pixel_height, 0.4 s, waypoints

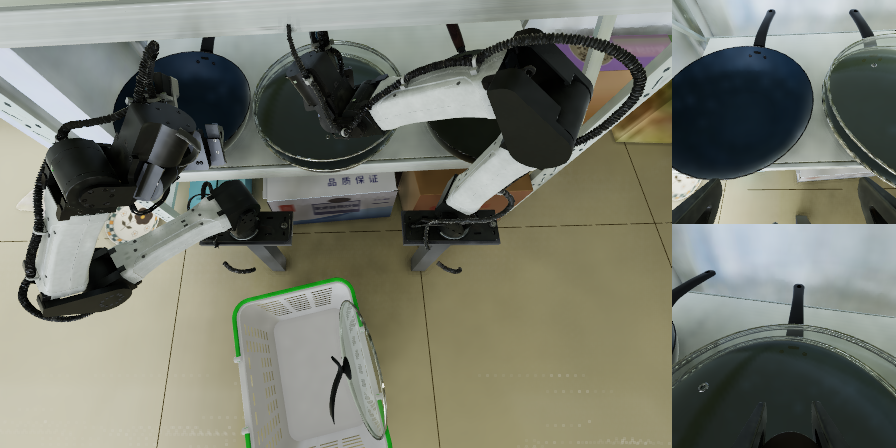R -48 532 535, -16 38 91, 98 -4 19, 32. L -277 486 358, -2 57 82, 100 2 1, 94. Camera 1082, -4 94 35, 100 4 0

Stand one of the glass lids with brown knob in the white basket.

R327075592502502503468 L193133596
